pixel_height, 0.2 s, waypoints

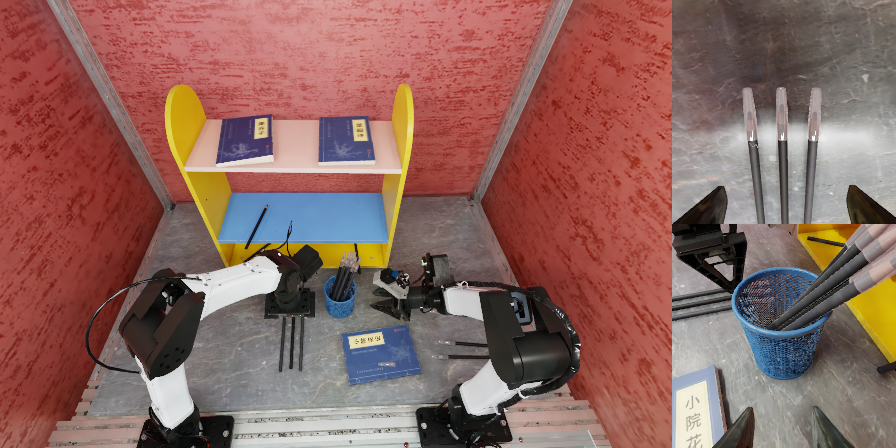R 104 775 413, -86 48 20, 23 1 97, 38. L -119 799 385, -1 100 8, 100 1 3, 79. Camera 855, 0 75 66, 100 0 0

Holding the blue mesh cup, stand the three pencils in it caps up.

R376300079499501500542 L294310037493500500501
